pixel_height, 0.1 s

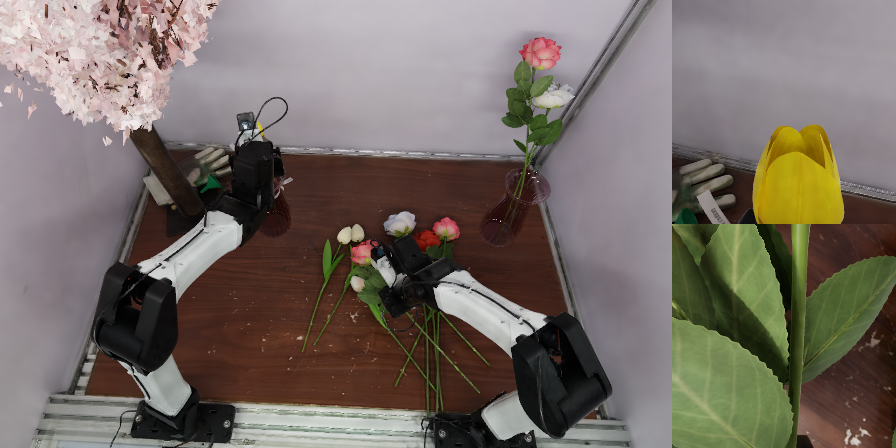R 145 892 357, -15 96 25, 84 0 54, 3. L -165 667 623, -17 21 96, 98 -4 18, 28. Camera 959, 1 85 53, 100 -1 0

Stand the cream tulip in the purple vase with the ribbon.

R405284118517503506497 L257150275497500501501
